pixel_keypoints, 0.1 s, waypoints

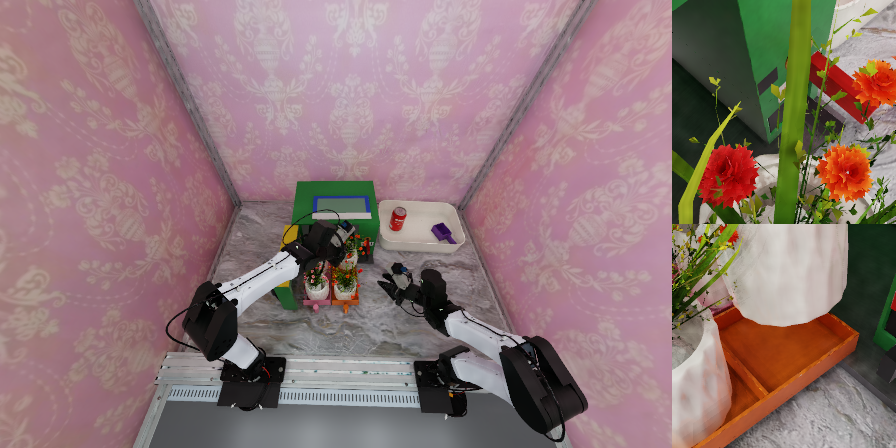R 167 198 825, -73 -21 65, 62 -60 50, 31. L 25 87 828, 53 1 85, 70 56 -44, 20. Camera 889, 0 -63 -78

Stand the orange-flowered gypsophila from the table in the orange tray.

R578604499544589503549577496 L486542503508541506502533500
